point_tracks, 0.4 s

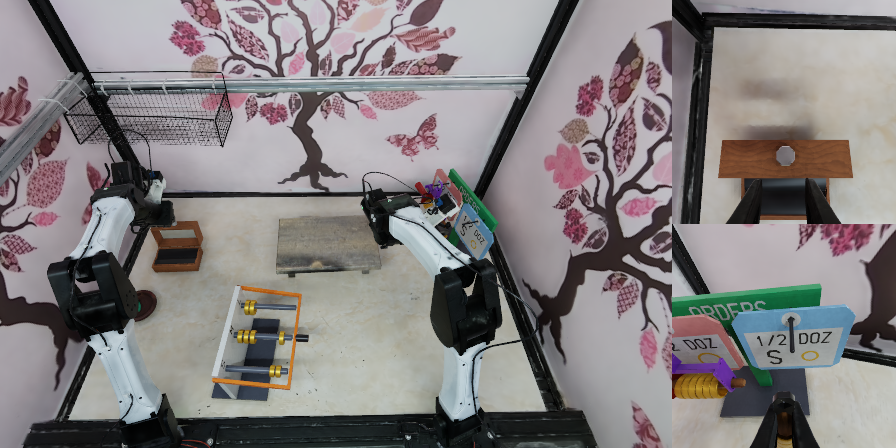R 264 16 854, 86 -1 51, 32 79 -53, 11. L -483 -15 978, -3 16 99, 100 -2 3, 31. Camera 889, 0 -64 -77
0: (405.6, 231.5, 0.793)
1: (439.4, 225.3, 0.862)
2: (445.5, 235.4, 0.846)
10: (143.5, 210.5, 0.860)
11: (174.7, 218.6, 0.979)
12: (156.6, 219.0, 0.978)

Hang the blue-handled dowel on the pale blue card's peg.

0: (411.6, 233.4, 0.809)
1: (448.7, 228.4, 0.866)
2: (452.8, 234.3, 0.854)
10: (143.3, 210.1, 0.857)
11: (174.6, 217.9, 0.977)
12: (156.7, 218.3, 0.975)
